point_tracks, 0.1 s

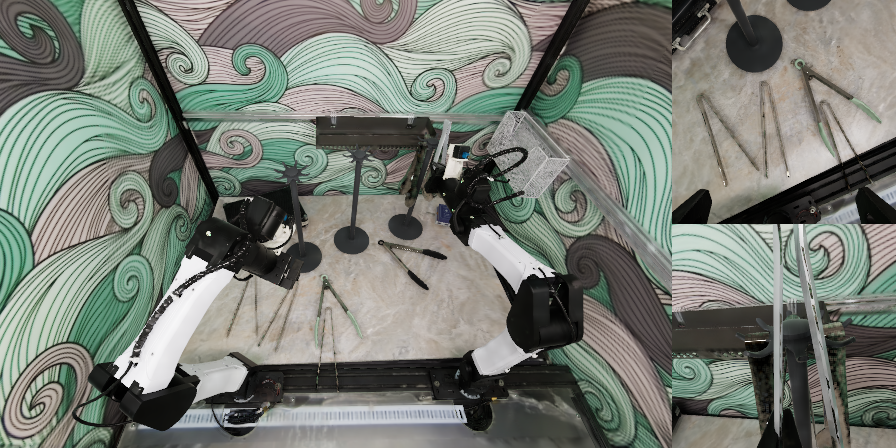R 291 -176 811, -18 -76 63, 97 -6 22, 2. L -138 107 653, 14 32 94, 92 31 -25, 94. Camera 865, 1 -65 -76
0: (451.9, 192.3, 0.736)
1: (430.3, 164.8, 0.809)
2: (437.0, 164.7, 0.813)
10: (257.8, 258.4, 0.540)
11: (299.3, 277.0, 0.639)
12: (258.2, 260.3, 0.667)

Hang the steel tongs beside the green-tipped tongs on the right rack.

0: (451.6, 186.2, 0.738)
1: (431.3, 157.1, 0.804)
2: (437.3, 157.2, 0.809)
10: (257.8, 258.5, 0.541)
11: (299.3, 277.1, 0.639)
12: (258.1, 260.3, 0.667)
